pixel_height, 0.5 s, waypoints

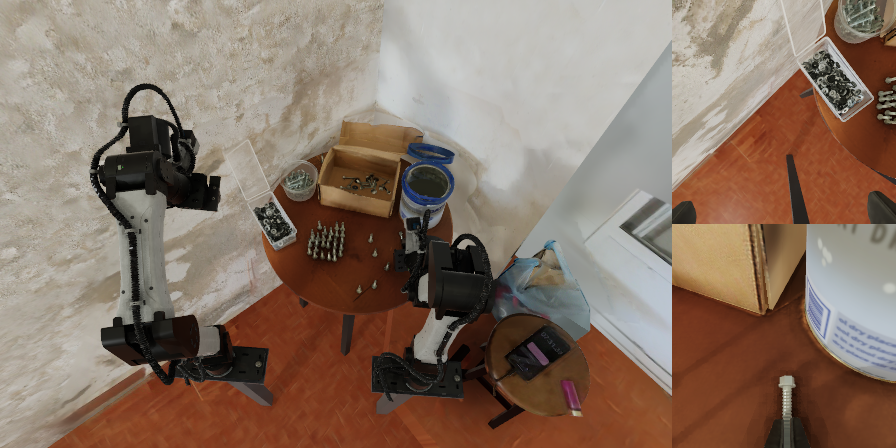R 196 986 503, -15 54 83, 98 1 18, 4. L -286 692 459, 3 90 44, 100 1 -8, 94. Camera 999, 1 87 49, 100 -1 0

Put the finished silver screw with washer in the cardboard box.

R409239060499500500496 L194196307
